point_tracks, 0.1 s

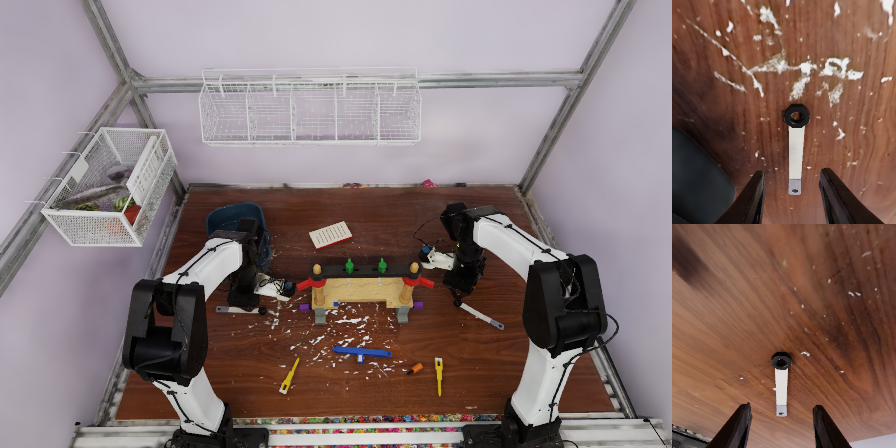R 314 161 919, 13 69 71, 57 -64 51, 42. L -216 190 917, -8 60 79, -6 79 -61, 41. Camera 886, 0 -63 -78
0: (467.5, 258.6, 0.833)
1: (456.4, 297.4, 0.903)
2: (466.1, 279.5, 0.935)
10: (243.7, 276.3, 0.821)
11: (247.1, 311.3, 0.898)
12: (252.1, 288.8, 0.935)

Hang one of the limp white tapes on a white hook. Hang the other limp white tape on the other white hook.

0: (467.4, 259.2, 0.833)
1: (457.3, 298.4, 0.901)
2: (467.0, 280.4, 0.933)
10: (243.9, 277.0, 0.821)
11: (246.8, 313.1, 0.895)
12: (251.9, 290.3, 0.934)
